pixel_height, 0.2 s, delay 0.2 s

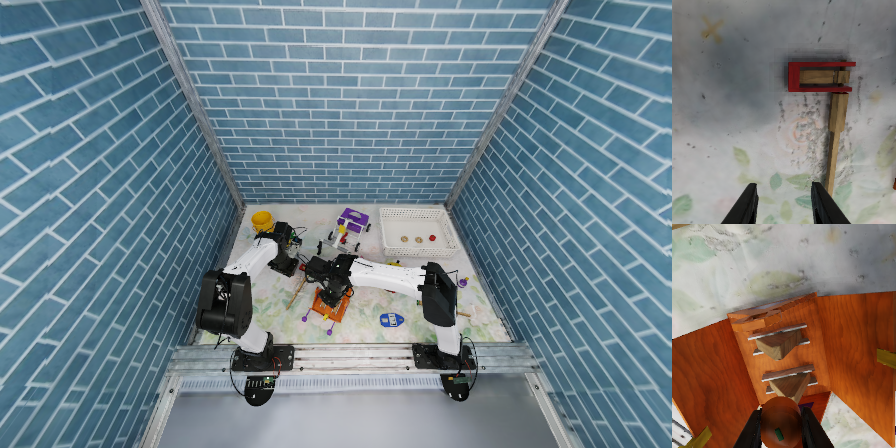R -3 778 312, -11 99 7, 64 2 77, 29. L -181 784 424, 6 99 13, 91 0 -42, 38. Camera 864, 1 76 65, 100 -1 0

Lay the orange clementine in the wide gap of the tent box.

R331298077502500500494 L288271080500500500501
